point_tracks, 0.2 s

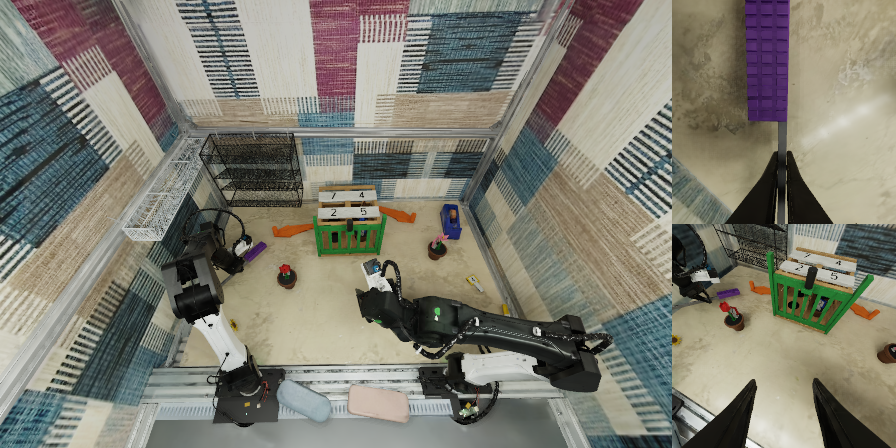R 88 175 696, -32 -20 93, 91 -34 24, 58. L -370 173 981, 18 48 86, 84 38 -39, 7. Camera 897, -2 -64 -77
0: (390.9, 311.0, 0.585)
1: (355.4, 293.9, 0.687)
2: (380.7, 282.5, 0.705)
10: (222.1, 257.3, 0.878)
11: (242.0, 270.6, 0.976)
12: (237.2, 267.4, 0.986)

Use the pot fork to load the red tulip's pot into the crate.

0: (390.0, 315.1, 0.537)
1: (353.2, 304.8, 0.641)
2: (376.9, 289.5, 0.661)
10: (222.7, 255.0, 0.815)
11: (244.2, 264.6, 0.922)
12: (240.7, 261.4, 0.929)
